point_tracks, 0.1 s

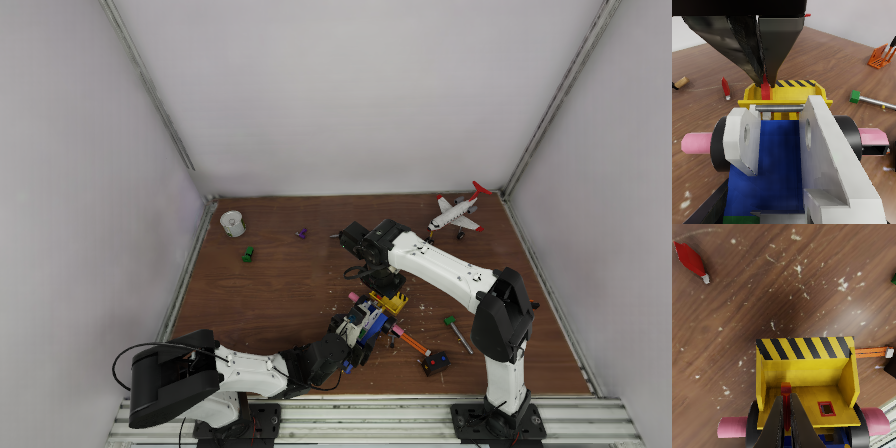R 124 174 822, 16 54 83, 73 49 -47, 7. L 73 259 794, 64 -30 71, 74 50 -46, 72. Camera 879, -4 -64 -77
0: (380.8, 270.8, 0.723)
1: (378.6, 286.7, 0.829)
2: (387.0, 292.8, 0.816)
10: (334.2, 353.7, 0.710)
11: (378.9, 337.6, 0.773)
12: (350.8, 314.2, 0.815)

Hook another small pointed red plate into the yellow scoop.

0: (384.6, 266.2, 0.729)
1: (379.3, 286.9, 0.828)
2: (385.5, 291.3, 0.819)
10: (334.2, 353.7, 0.710)
11: (377.3, 336.3, 0.776)
12: (352.3, 315.5, 0.813)
